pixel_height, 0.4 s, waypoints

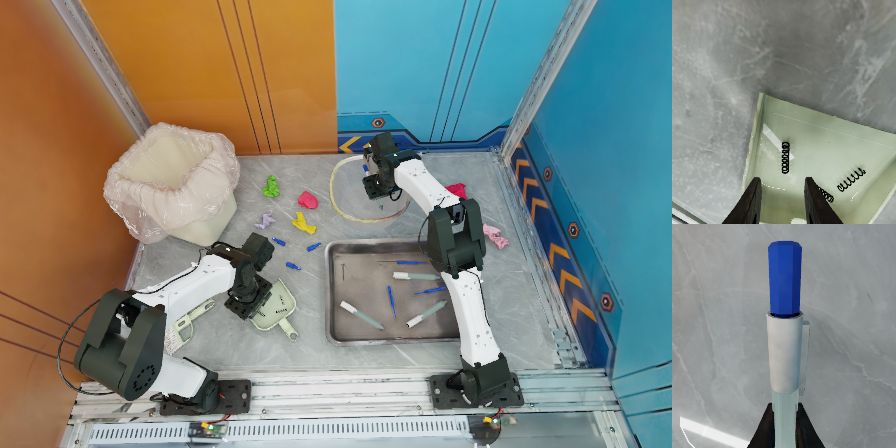R 99 851 670, -15 91 38, 93 0 38, 14. L -223 869 316, -1 100 -1, 55 1 83, 30. Camera 912, -2 84 55, 100 2 0

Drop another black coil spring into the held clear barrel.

R376191062500500500523
